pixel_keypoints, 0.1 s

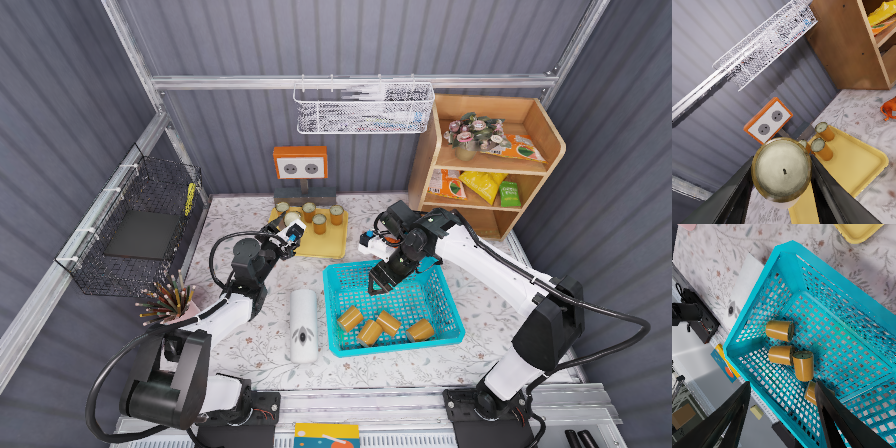R 111 154 764, -40 64 65, 66 -30 70, 66. L -122 -5 814, 41 -70 58, 70 65 29, 51. Camera 873, -1 -63 -77

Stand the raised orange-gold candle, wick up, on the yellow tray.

R576566506551623516566597502 L429541520455496514445486531
